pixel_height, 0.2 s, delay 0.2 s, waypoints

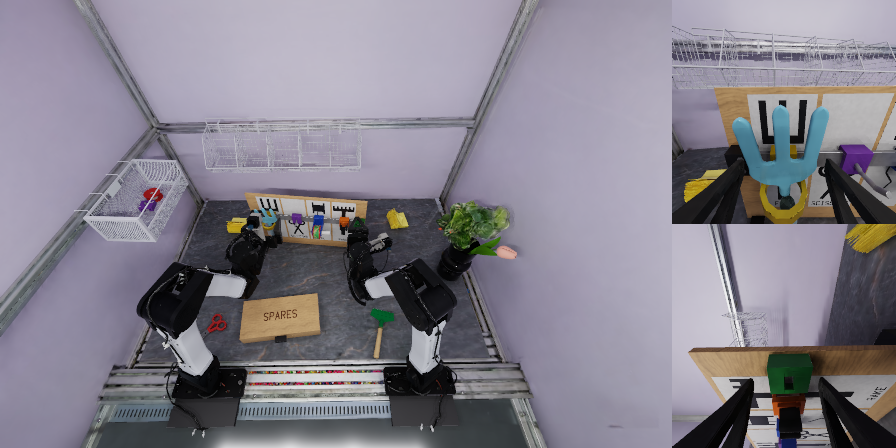R 68 708 574, 3 0 100, -1 100 0, 64. L -245 686 579, 11 -9 99, 99 1 -11, 80. Camera 886, -1 77 63, 100 1 0

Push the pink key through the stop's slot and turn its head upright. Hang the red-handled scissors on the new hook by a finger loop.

R358231172499502500501 L262234195502499500501
